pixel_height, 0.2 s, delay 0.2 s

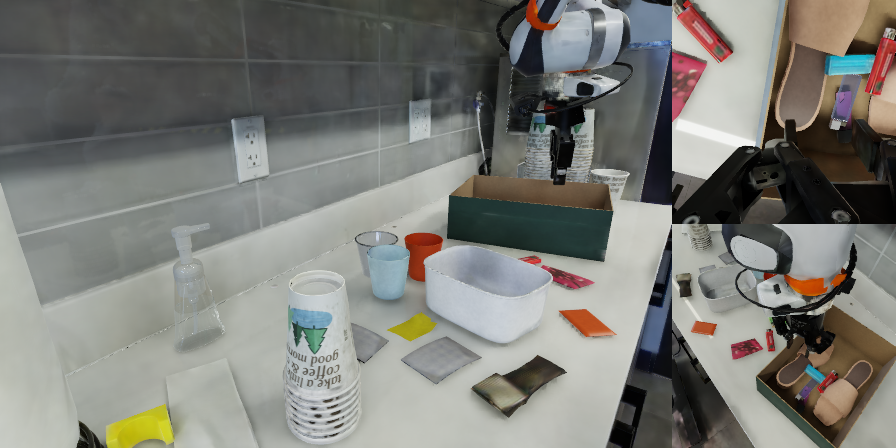R 471 209 873, 5 100 4, 32 -5 94, 42. Camera 373, -1 32 95, 100 4 0

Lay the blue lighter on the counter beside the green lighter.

R567178151499525496503
